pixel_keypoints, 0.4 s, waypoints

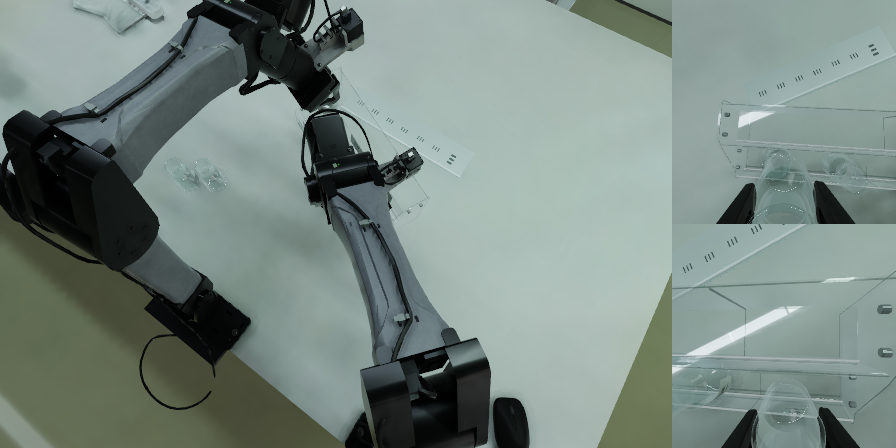R 64 -51 636, 35 -4 94, 50 86 -15, 44. L -16 -242 610, 44 -6 89, 54 82 -21, 43. Camera 698, 0 -31 -95

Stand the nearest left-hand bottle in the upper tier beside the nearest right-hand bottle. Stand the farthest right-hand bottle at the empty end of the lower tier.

R516458485531444484545479485 L471244536512299530500267525
